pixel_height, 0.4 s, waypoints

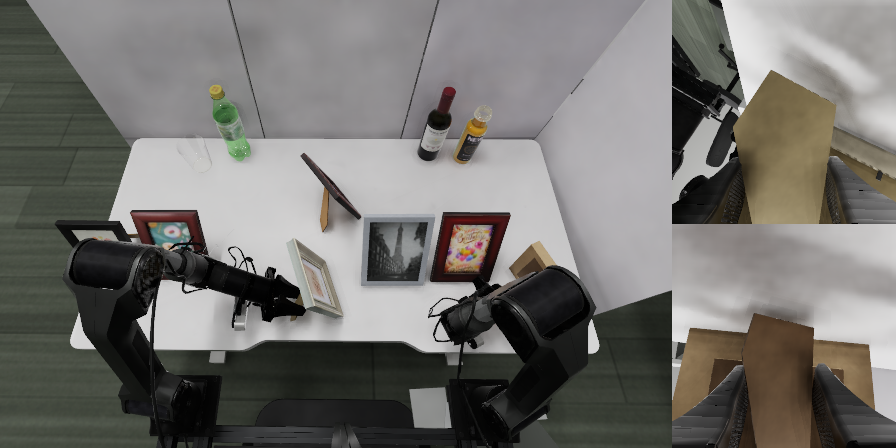R 392 808 202, 77 56 31, -43 9 90, 34. L -88 789 195, 87 47 -16, -12 51 85, 43. Camera 848, -1 90 44, 100 1 0

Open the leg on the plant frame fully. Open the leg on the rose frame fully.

R510302036500501503466 L297304050502503505457
